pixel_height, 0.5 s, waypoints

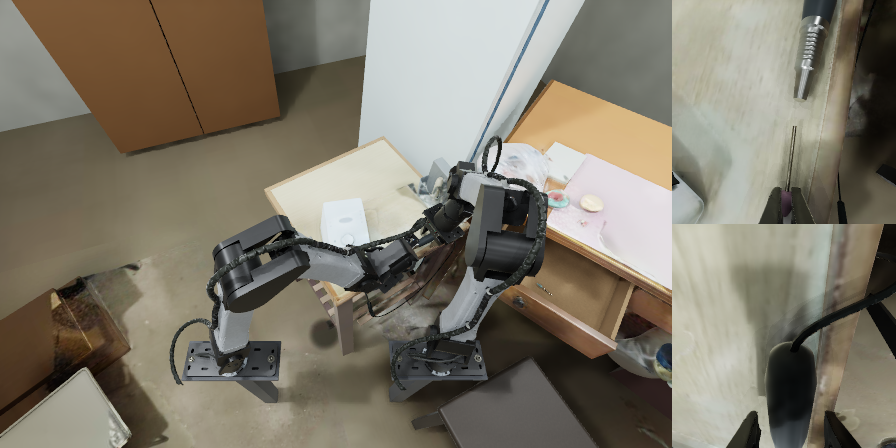R 256 814 479, -21 98 5, 51 16 -85, 39. L 134 820 404, 30 79 54, 67 23 -71, 8. Camera 835, 1 84 54, 100 -1 0

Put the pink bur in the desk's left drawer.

R423234081533502532492 L391248064460501474492
